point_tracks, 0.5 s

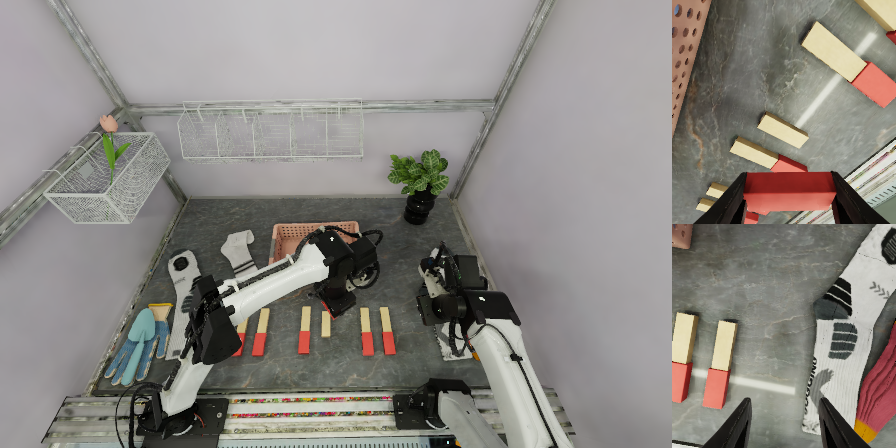R 239 214 674, -6 30 95, 98 -17 12, 50. L -5 215 696, -1 66 75, 56 62 -55, 58. Camera 790, 0 -64 -77
0: (450.7, 307.3, 0.559)
1: (415.6, 309.7, 0.670)
2: (441.0, 304.1, 0.678)
10: (334.2, 282.1, 0.607)
11: (342.4, 316.5, 0.675)
12: (326.2, 293.2, 0.718)

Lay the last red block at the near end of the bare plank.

0: (450.7, 307.4, 0.559)
1: (415.6, 309.9, 0.669)
2: (440.9, 304.3, 0.678)
10: (338.6, 315.3, 0.596)
11: (334.6, 341.1, 0.672)
12: (332.1, 326.8, 0.696)
